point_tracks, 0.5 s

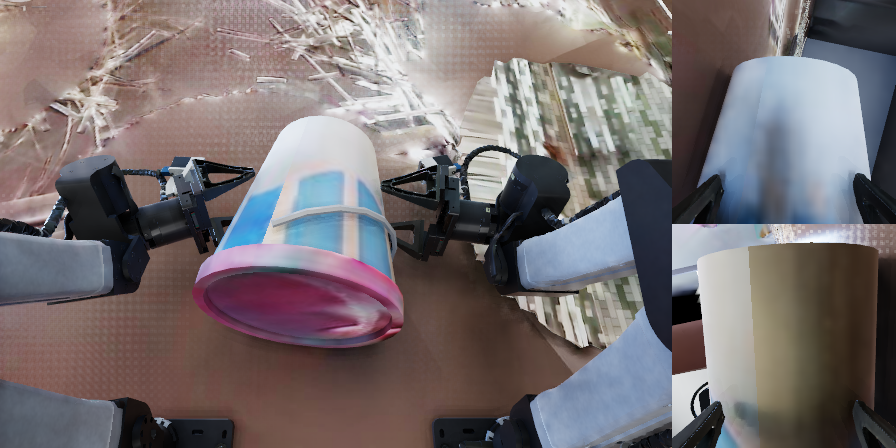R 70 -20 514, -98 -14 12, 1 60 80, 93. L -124 -36 526, 90 -30 32, 6 -64 -76, 93. Camera 555, 0 -43 -90
0: (474.4, 222.3, 0.499)
1: (390.6, 182.0, 0.469)
2: (382.7, 233.6, 0.559)
10: (161.8, 224.1, 0.487)
11: (244.8, 169.2, 0.483)
12: (254.1, 224.4, 0.569)

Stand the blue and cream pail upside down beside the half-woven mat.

0: (464.7, 212.9, 0.477)
1: (376.4, 176.4, 0.437)
2: (370.1, 219.8, 0.539)
10: (168.4, 218.3, 0.473)
11: (255.1, 171.3, 0.449)
12: (266.1, 222.3, 0.543)
